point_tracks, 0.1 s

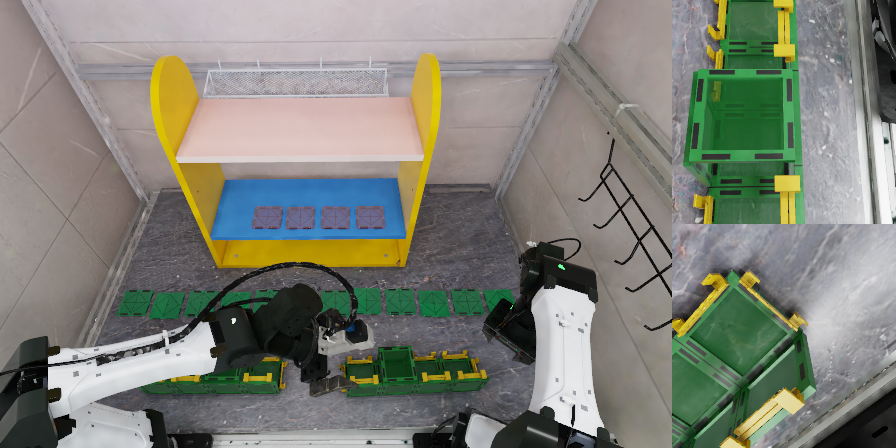R 323 236 719, 2 64 76, 71 53 -46, 48. L 26 247 688, 76 39 51, 3 77 -64, 93. Camera 888, -1 -64 -77
0: (527.1, 318.6, 0.627)
1: (487.9, 335.0, 0.734)
2: (520.5, 358.9, 0.703)
10: (297.0, 343.2, 0.626)
11: (351.8, 390.4, 0.652)
12: (348.4, 329.1, 0.724)

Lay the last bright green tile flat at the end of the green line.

0: (527.3, 319.2, 0.626)
1: (487.1, 334.8, 0.734)
2: (519.7, 359.1, 0.703)
10: (297.0, 343.2, 0.626)
11: (351.8, 390.5, 0.652)
12: (348.4, 329.0, 0.724)
